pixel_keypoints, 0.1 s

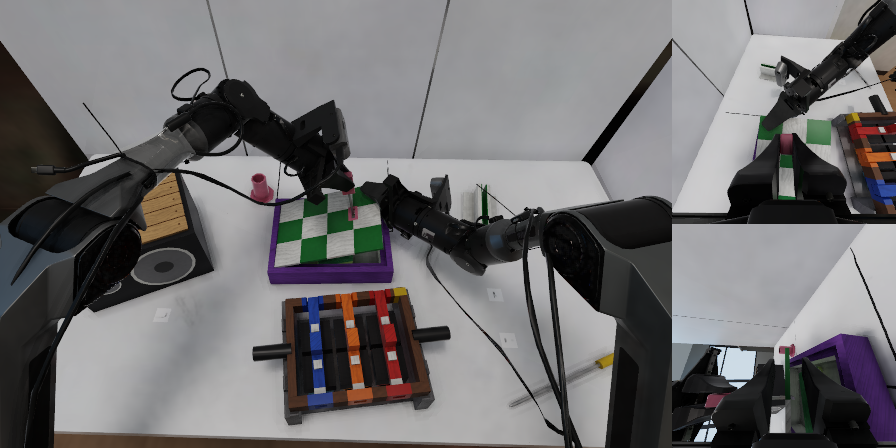R 67 -56 722, -69 -42 59, 31 57 76, 35. L 17 -74 641, 72 38 58, 7 79 -61, 13. Camera 637, 0 -61 -79

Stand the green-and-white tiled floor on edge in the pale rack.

R587491500534446520536456483 L455383500512442506510429493
